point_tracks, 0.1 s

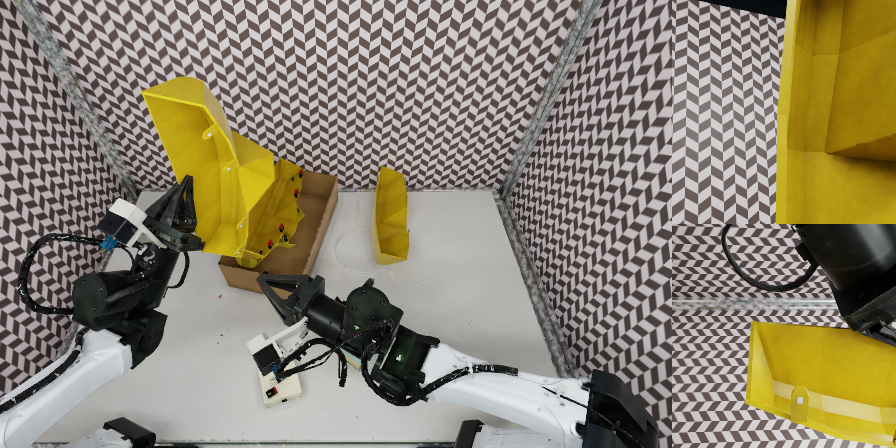R -110 93 613, -86 -42 28, 4 -61 -79, 13. L -223 -60 576, 38 -92 -7, 89 39 -23, 3. Camera 870, 0 -64 -77
0: (332.0, 320.4, 0.579)
1: (267.7, 288.3, 0.626)
2: (265.4, 277.9, 0.600)
10: (157.2, 257.3, 0.584)
11: (191.6, 186.0, 0.573)
12: (179.2, 180.4, 0.578)

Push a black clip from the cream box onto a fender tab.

0: (331.7, 318.6, 0.574)
1: (266.3, 283.2, 0.614)
2: (265.2, 277.0, 0.598)
10: (157.3, 257.2, 0.584)
11: (190.9, 185.6, 0.573)
12: (180.0, 180.7, 0.578)
